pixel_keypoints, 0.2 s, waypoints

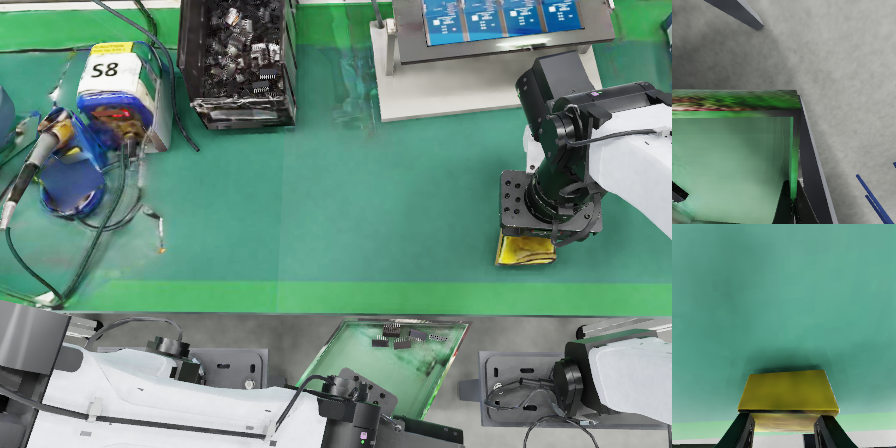R 232 5 690, 5 35 93, 99 8 -8, 42. L 18 225 655, 8 26 96, -50 85 -19, 3. Camera 712, -6 -28 -96

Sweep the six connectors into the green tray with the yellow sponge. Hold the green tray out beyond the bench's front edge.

R720456521666511518713517519 L502764459503768468512745467
